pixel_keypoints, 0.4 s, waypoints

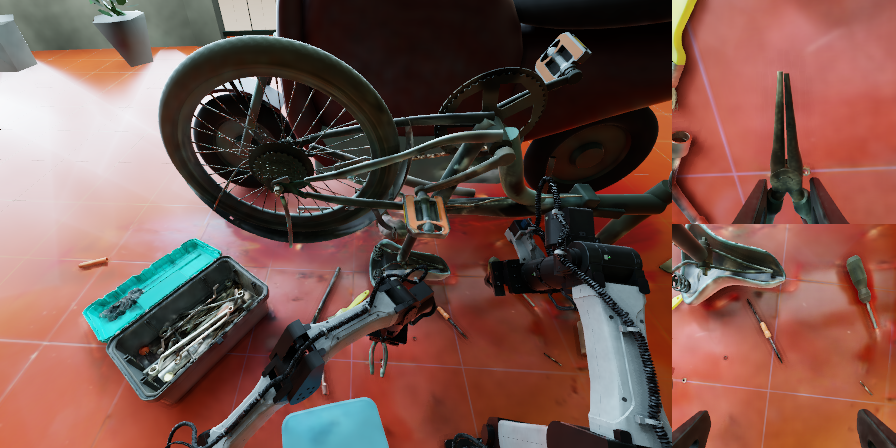R 383 122 663, 0 27 96, 100 -6 2, 94. L 123 310 827, -7 59 81, 98 21 -7, 28. Camera 887, -2 -69 -72

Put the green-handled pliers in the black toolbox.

R709574500 L551638473547660480539657479
